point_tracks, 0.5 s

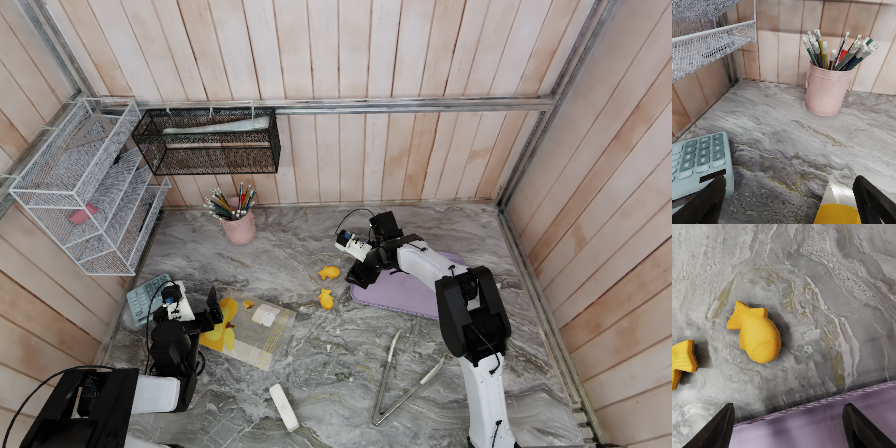R 54 125 1006, -50 31 81, 48 -68 55, 77. L -348 176 875, -16 -63 76, 98 -18 6, 93. Camera 894, -2 -64 -77
0: (381.1, 258.7, 0.908)
1: (347.3, 281.8, 0.979)
2: (363.1, 255.9, 1.032)
10: (185.4, 338.9, 0.784)
11: (216.4, 291.7, 0.879)
12: (169.6, 300.5, 0.872)

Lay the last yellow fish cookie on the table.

0: (400.1, 253.9, 0.888)
1: (364.5, 261.8, 0.985)
2: (392.5, 245.0, 1.016)
10: (185.3, 338.9, 0.784)
11: (216.4, 291.6, 0.879)
12: (169.6, 300.5, 0.872)
